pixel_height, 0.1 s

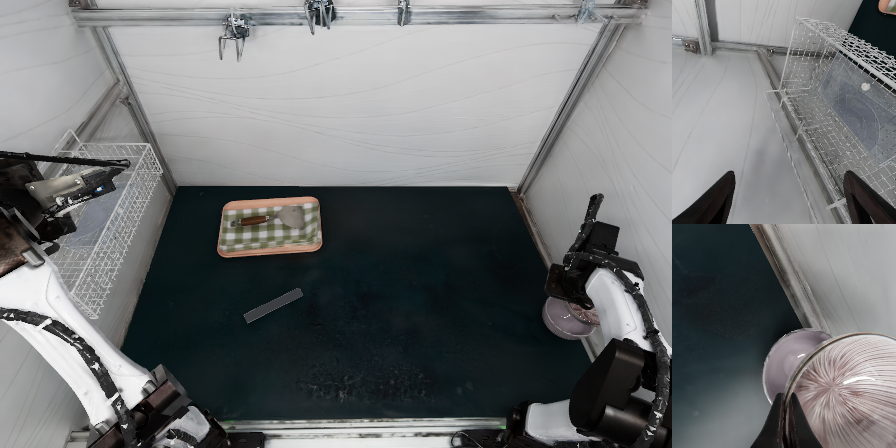R 525 743 422, 34 89 31, 87 -17 -46, 5. L -445 398 405, -30 40 87, 21 91 -36, 79. Camera 886, 0 77 64, 100 0 0

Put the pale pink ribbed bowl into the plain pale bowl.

R564289143506495501495 L044188487500500500501
